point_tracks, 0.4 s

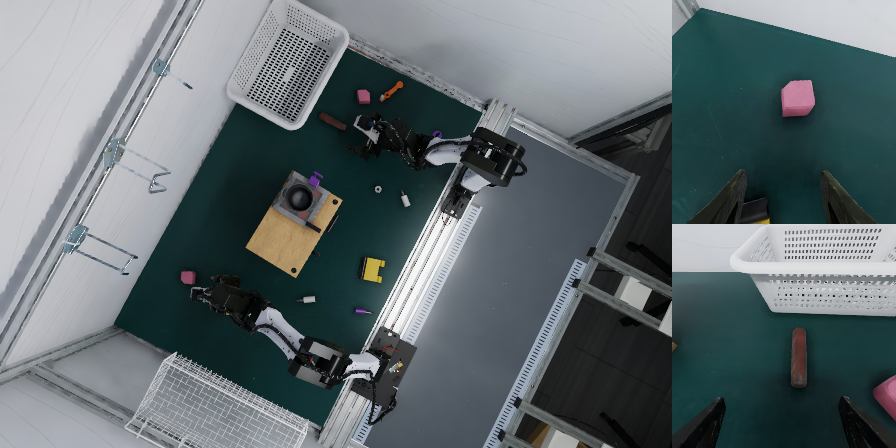R 58 -279 1325, -83 -28 47, 37 -92 11, 92. L -377 199 1325, -73 -11 67, 17 -99 2, 61. Camera 1378, 0 -4 -100
0: (389.5, 140.9, 1.268)
1: (348.0, 149.8, 1.319)
2: (361.4, 117.2, 1.331)
10: (236.2, 297.1, 1.245)
11: (216.1, 275.5, 1.326)
12: (211.6, 301.5, 1.324)

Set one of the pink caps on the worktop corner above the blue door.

10: (215.2, 285.0, 1.247)
11: (197.6, 267.2, 1.336)
12: (194.8, 293.0, 1.332)
